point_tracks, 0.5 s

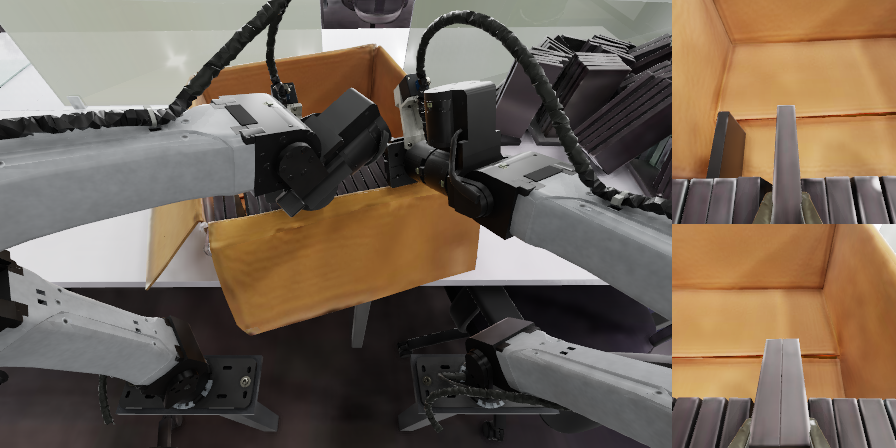R 101 -125 523, -25 -38 89, 96 -24 17, 30. L -71 -89 497, -24 -25 94, 96 -20 19, 15. Camera 546, -1 -60 -80
0: (433.5, 165.0, 0.417)
1: (382.0, 153.0, 0.519)
2: (409.1, 147.1, 0.527)
10: (302.1, 176.6, 0.384)
11: (302.7, 167.0, 0.500)
12: (281.3, 170.6, 0.494)

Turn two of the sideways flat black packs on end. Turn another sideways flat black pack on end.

0: (438.4, 173.8, 0.407)
1: (387.7, 148.0, 0.501)
2: (410.1, 143.4, 0.508)
10: (303.9, 190.9, 0.377)
11: (297.8, 169.1, 0.486)
12: (285.3, 171.6, 0.483)
